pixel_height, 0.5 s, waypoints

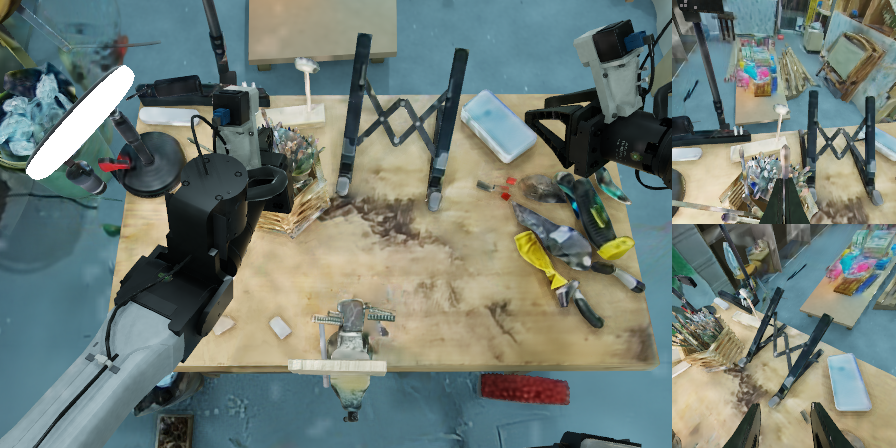R 243 561 361, -60 50 62, 78 19 60, 36. L -82 581 339, 21 33 92, 98 -12 -18, 3. Camera 816, 0 93 37, 100 0 0

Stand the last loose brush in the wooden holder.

R545112255500500500501 L269142223497500502497
